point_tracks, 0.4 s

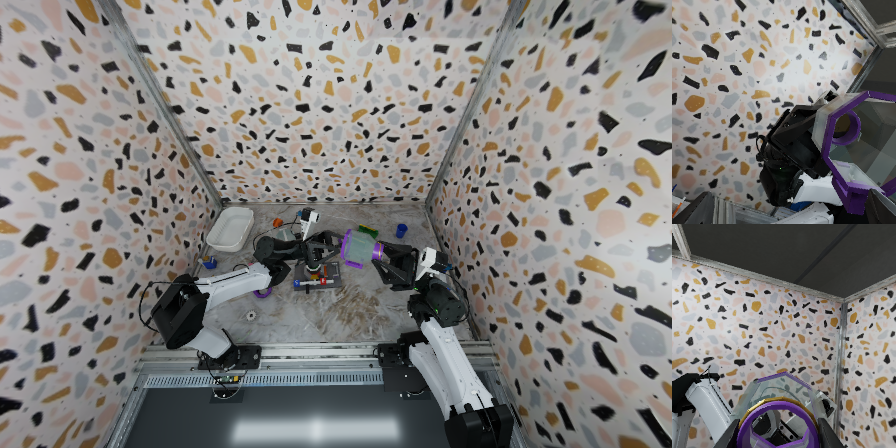R 101 68 509, -80 -52 -30, 32 -79 52, 45. L 11 57 598, 93 -13 -35, -32 22 -92, 92. Camera 898, 1 -64 -77
0: (415.9, 276.9, 0.545)
1: (376.7, 266.1, 0.492)
2: (382.9, 241.7, 0.525)
10: (301.5, 249.2, 0.640)
11: (333.3, 252.0, 0.546)
12: (345.9, 239.1, 0.650)

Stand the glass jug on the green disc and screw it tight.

0: (412.9, 273.8, 0.565)
1: (377.7, 250.4, 0.531)
2: (379.8, 244.0, 0.543)
10: (299.6, 248.5, 0.630)
11: (330.3, 252.2, 0.533)
12: (344.7, 237.1, 0.635)
